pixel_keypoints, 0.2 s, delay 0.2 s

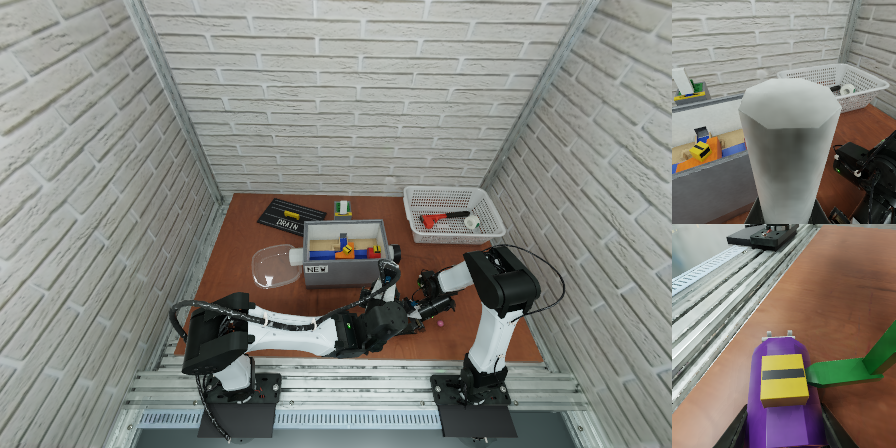R 173 319 840, -87 48 9, -33 -72 61, 45. L 135 146 713, 34 -56 76, 94 27 -21, 20. Camera 865, 2 -65 -76

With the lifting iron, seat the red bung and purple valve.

R590626499559665503551640496 L541645479559592481548586478
